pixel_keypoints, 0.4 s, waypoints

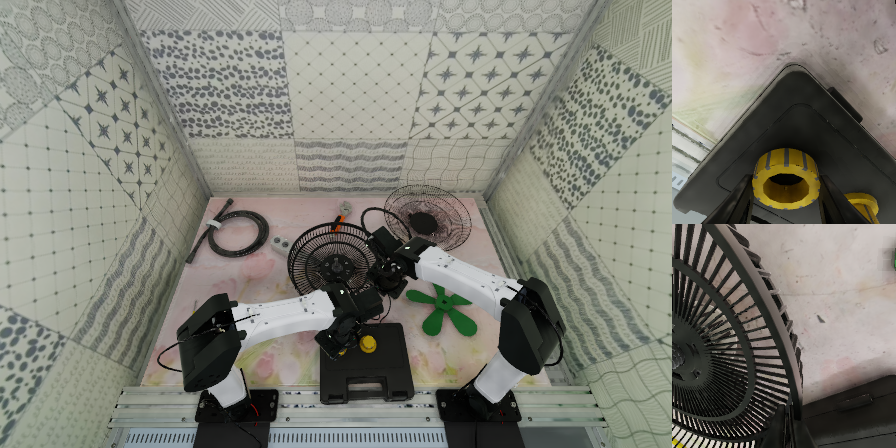R 117 185 839, -21 49 85, 76 62 -17, 4. L 5 316 765, -1 64 77, 71 -54 45, 47. Camera 875, 1 -63 -78

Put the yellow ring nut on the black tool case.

R555574500538593499542598501 L501656502512662508490699497
